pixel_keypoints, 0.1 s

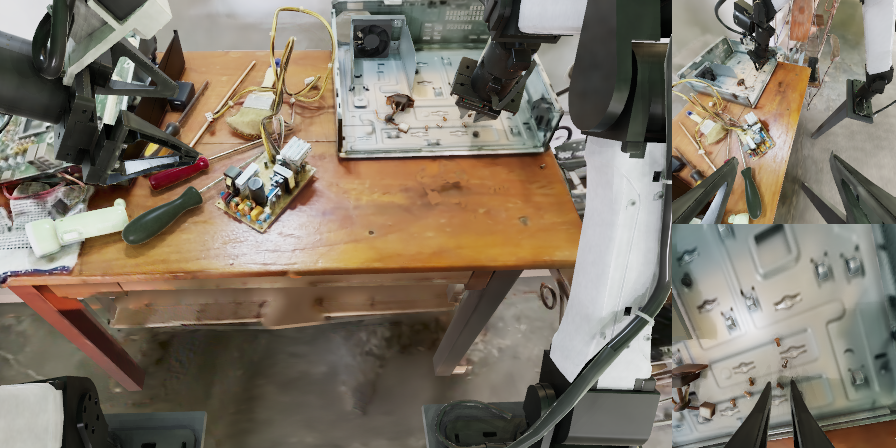R 220 -181 776, -4 27 96, 95 32 -5, 17. L -148 -95 428, 76 13 64, 34 76 -55, 91. Camera 548, 2 -58 -81

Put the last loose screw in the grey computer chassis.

R679241401637302418657310420 L181280500348410497330288503
